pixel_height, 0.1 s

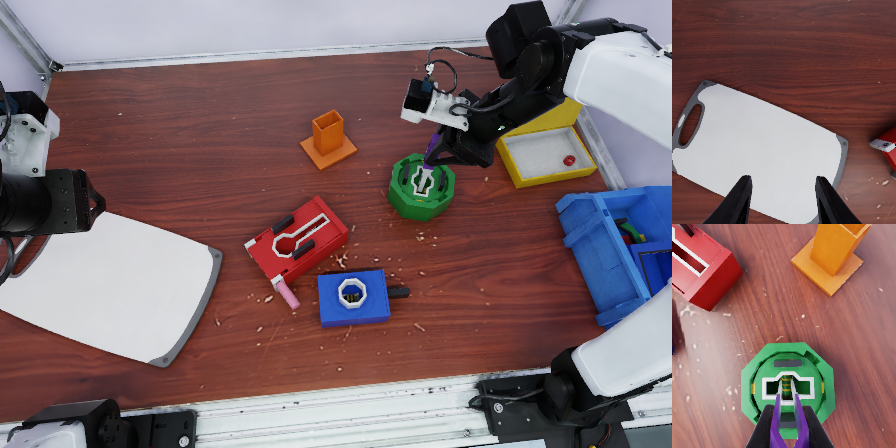R 156 492 367, -50 86 10, 22 1 98, 18. L -319 420 233, -4 88 47, 100 -1 9, 47. Camera 617, 0 90 44, 100 0 0

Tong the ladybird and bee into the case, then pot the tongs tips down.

R434152129501512500496 L078206197500500500501
